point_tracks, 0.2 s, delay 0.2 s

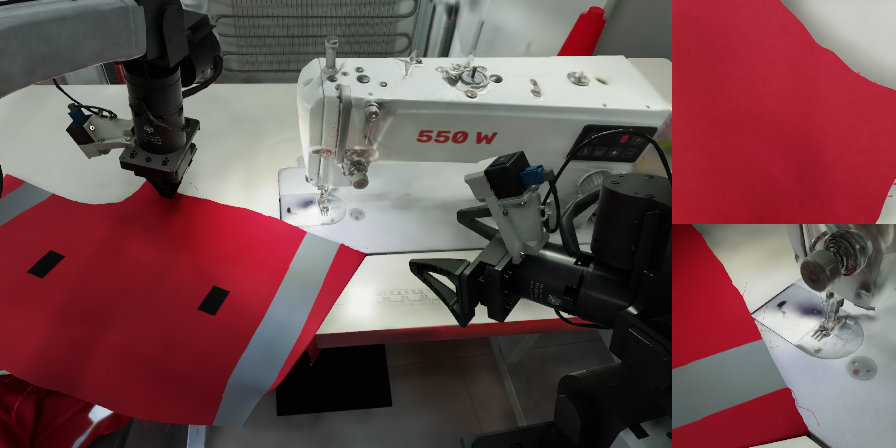R 116 19 504, -72 -25 65, 66 -54 52, 92. L -229 -48 649, -17 64 75, 14 -74 66, 9. Camera 530, 6 -64 -76
0: (560.8, 278.0, 0.426)
1: (414.8, 273.3, 0.475)
2: (471.9, 213.8, 0.534)
10: (158.9, 117.9, 0.559)
11: (172.2, 181.4, 0.658)
12: (164.4, 195.9, 0.639)

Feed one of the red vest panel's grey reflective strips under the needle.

0: (560.9, 277.9, 0.426)
1: (414.8, 273.2, 0.475)
2: (472.0, 213.9, 0.534)
10: (154.9, 115.5, 0.557)
11: (169.8, 182.2, 0.654)
12: (164.5, 192.3, 0.640)
